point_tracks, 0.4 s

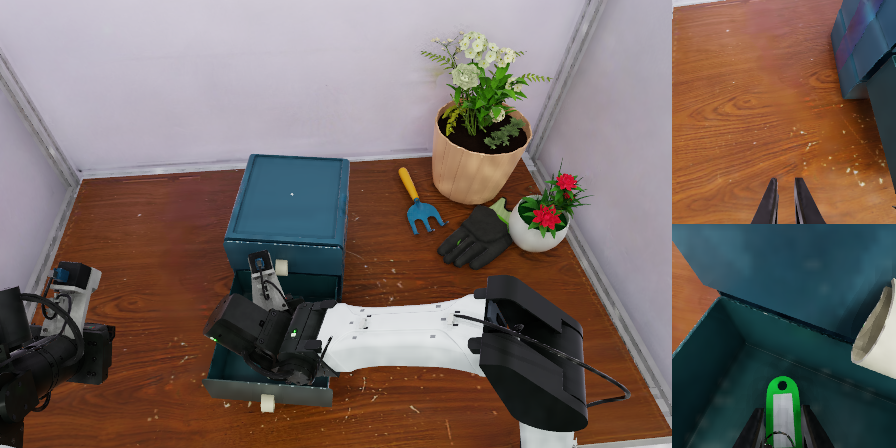R -109 136 745, -23 -17 96, 96 -23 18, 22. L -328 154 638, 7 -8 99, 99 8 -7, 13. Camera 776, 0 -65 -76
0: (277.2, 336.6, 0.630)
1: (257.3, 310.0, 0.741)
2: (282.4, 303.3, 0.749)
10: (43.5, 366.1, 0.519)
11: (115.6, 334.0, 0.637)
12: (93.3, 331.7, 0.640)

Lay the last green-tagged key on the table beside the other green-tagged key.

0: (319.7, 315.6, 0.588)
1: (286.8, 295.4, 0.695)
2: (298.6, 290.5, 0.701)
10: (43.6, 366.0, 0.519)
11: (115.4, 333.9, 0.637)
12: (93.5, 331.8, 0.639)
